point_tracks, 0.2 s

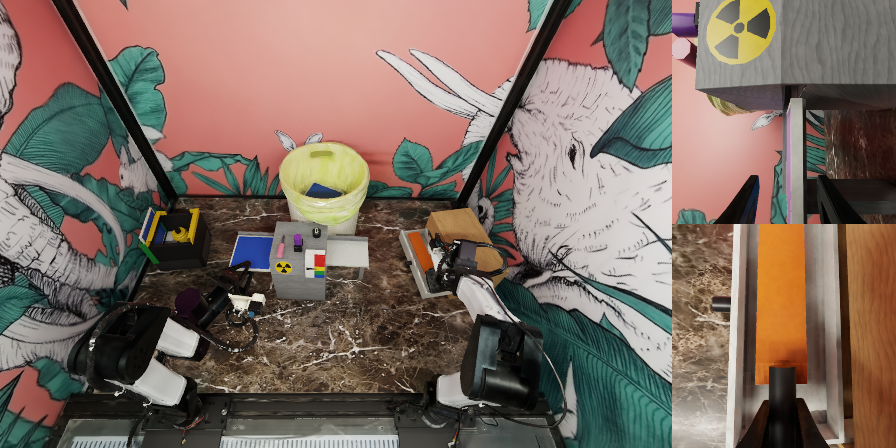R 305 165 934, -2 14 99, 98 -20 5, 18. L -248 127 863, 54 -64 55, -3 64 77, 42. Camera 904, 3 -63 -77
0: (451.2, 279.4, 0.815)
1: (429.8, 279.2, 0.933)
2: (441.8, 276.6, 0.934)
10: (215.8, 302.3, 0.797)
11: (250.0, 274.8, 0.887)
12: (245.8, 263.3, 0.839)

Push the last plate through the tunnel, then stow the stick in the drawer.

0: (449.8, 280.3, 0.824)
1: (431.7, 278.6, 0.943)
2: (437.9, 277.2, 0.943)
10: (219.1, 299.1, 0.807)
11: (252.1, 272.4, 0.898)
12: (248.3, 260.6, 0.851)
